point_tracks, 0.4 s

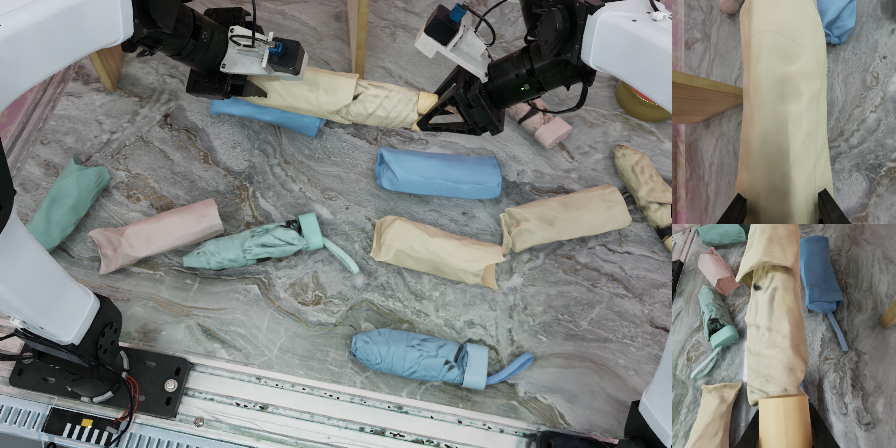R 118 -136 741, -77 27 58, 25 -70 67, 26. L -91 -184 738, 55 14 83, -22 97 -2, 38. Camera 706, 1 -47 -88
0: (519.7, 76.8, 0.671)
1: (426.4, 126.9, 0.725)
2: (431.8, 105.5, 0.756)
10: (192.5, 39.7, 0.639)
11: (258.7, 100.3, 0.737)
12: (269.1, 55.7, 0.739)

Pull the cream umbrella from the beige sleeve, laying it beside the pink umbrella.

0: (525.2, 80.9, 0.676)
1: (432.3, 121.4, 0.738)
2: (434.8, 112.3, 0.751)
10: (186.9, 46.3, 0.644)
11: (259.2, 90.9, 0.740)
12: (262.4, 75.5, 0.741)
